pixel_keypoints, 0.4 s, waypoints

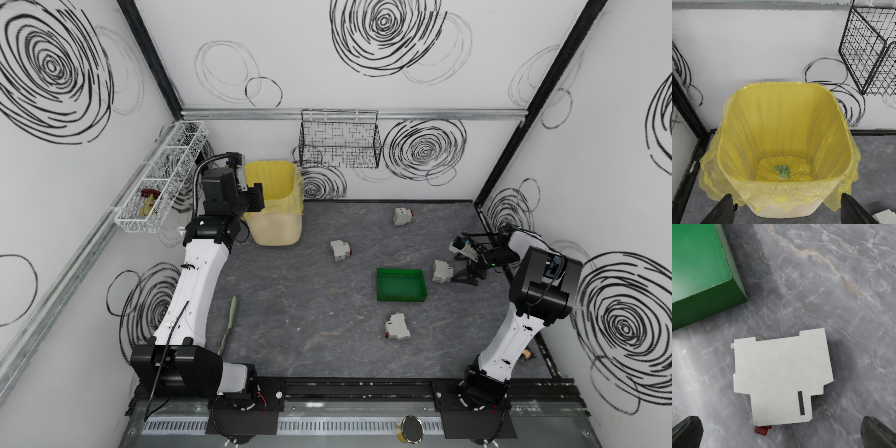R 418 153 954, -58 37 73, 41 -64 65, 90. L -238 -100 756, 1 -47 88, 100 1 -1, 59. Camera 888, 0 -65 -76

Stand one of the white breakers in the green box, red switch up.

R653554511616586501619547508 L399473499426446500401447500
